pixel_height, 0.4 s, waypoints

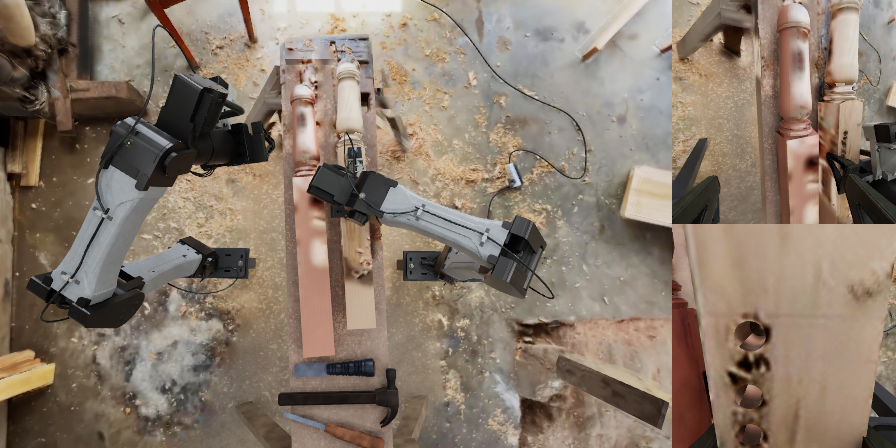R 63 802 146, 0 98 20, 100 -1 5, 64. L -147 650 221, 36 88 29, 92 -39 3, 91. Camera 860, 3 99 11, 100 -3 0

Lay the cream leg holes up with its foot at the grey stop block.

R354189067512503502475 L250148209500500500499
